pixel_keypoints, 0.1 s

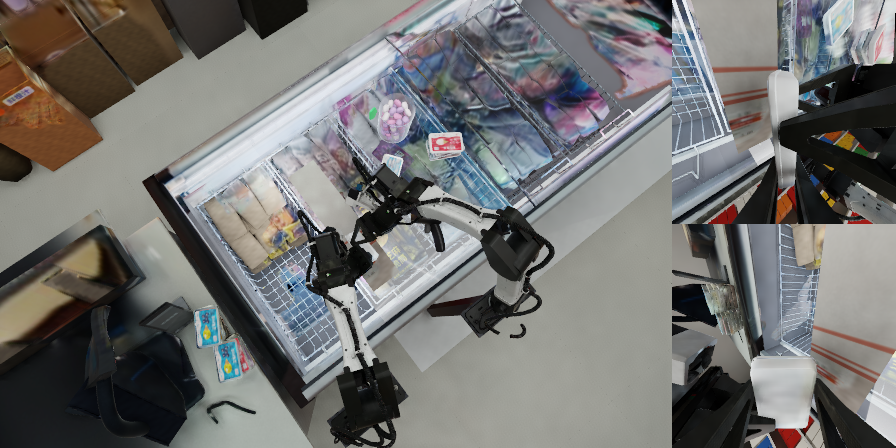R 64 40 1134, -61 60 52, 52 -20 83, 60. L 78 89 1110, 51 -18 84, 61 -61 -50, 15. Camera 1620, 0 -23 -97

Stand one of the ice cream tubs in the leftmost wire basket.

R554481500514529487534515512 L507568500533545501526553498
